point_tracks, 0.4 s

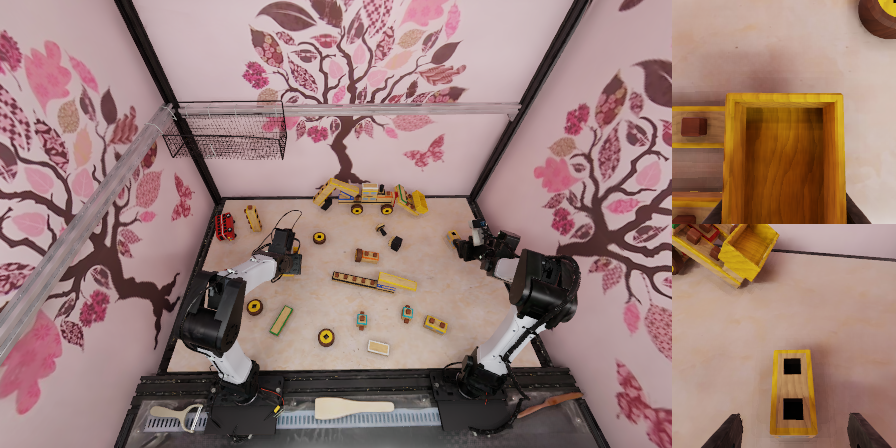R 473 61 1006, -20 -34 92, 97 -18 14, 59. L -165 141 964, 3 15 99, 100 6 -4, 52. Camera 887, 0 -63 -77
0: (486.3, 255.0, 0.896)
1: (453.7, 242.6, 1.000)
2: (472.9, 238.5, 1.012)
10: (282.2, 263.4, 0.846)
11: (299.7, 264.3, 0.963)
12: (279.7, 263.0, 0.966)

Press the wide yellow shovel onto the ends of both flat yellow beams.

0: (486.3, 255.1, 0.896)
1: (453.6, 242.6, 1.000)
2: (473.0, 238.5, 1.012)
10: (282.1, 264.5, 0.849)
11: (297.8, 265.1, 0.966)
12: (281.7, 264.1, 0.968)
